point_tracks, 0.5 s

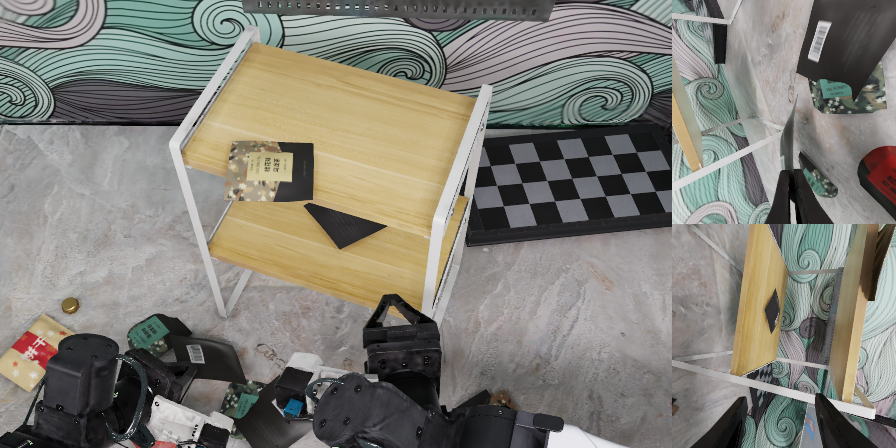R 55 103 740, -7 -54 84, -4 -84 -55, 55. L -180 180 900, 46 -18 87, -33 88 35, 3. Camera 924, 0 -59 -81
0: (410.1, 420.7, 0.639)
1: (391.2, 356.2, 0.760)
2: (391.5, 298.5, 0.719)
10: (115.2, 412.8, 0.795)
11: (183.9, 380.5, 0.904)
12: (188.9, 365.1, 0.896)

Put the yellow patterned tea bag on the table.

0: (344.2, 392.7, 0.623)
1: (329.4, 318.5, 0.738)
2: (325.6, 263.1, 0.691)
10: (115.4, 405.8, 0.810)
11: (180.6, 379.1, 0.920)
12: (185.6, 365.7, 0.914)
